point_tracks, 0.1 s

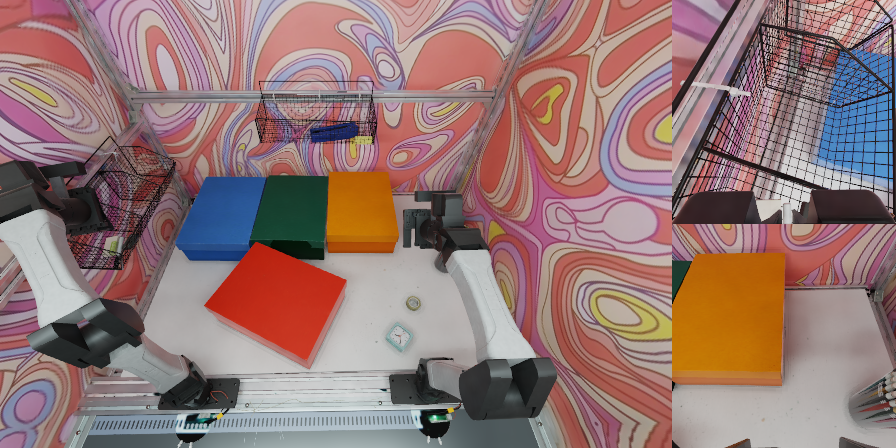R 237 44 779, -2 -15 99, 100 -3 2, 74. L -578 10 691, -20 -6 98, 95 -23 19, 9. Camera 866, 0 -64 -77
0: (435.1, 249.7, 0.660)
1: (402.8, 240.1, 0.778)
2: (435.5, 239.1, 0.780)
10: (72.5, 232.1, 0.573)
11: (113.9, 226.7, 0.693)
12: (101.2, 229.4, 0.688)

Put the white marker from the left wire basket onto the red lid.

10: (77.3, 234.6, 0.585)
11: (118.6, 231.2, 0.706)
12: (105.8, 234.3, 0.700)
